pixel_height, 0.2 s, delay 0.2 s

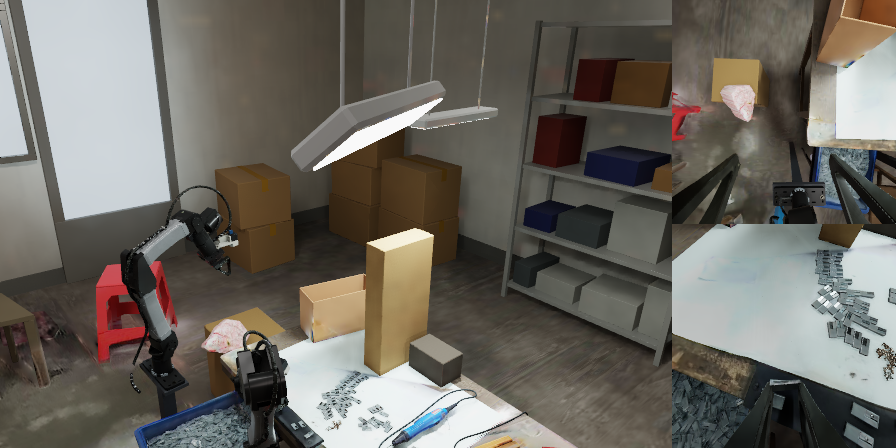R -165 1044 1260, 43 70 58, 84 -8 -53, 27. L -417 793 1673, 34 89 30, 65 1 -76, 93. Camera 1089, 0 35 94, 100 0 0

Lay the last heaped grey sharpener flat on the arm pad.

R285401067537529481496 L221268296500500500501
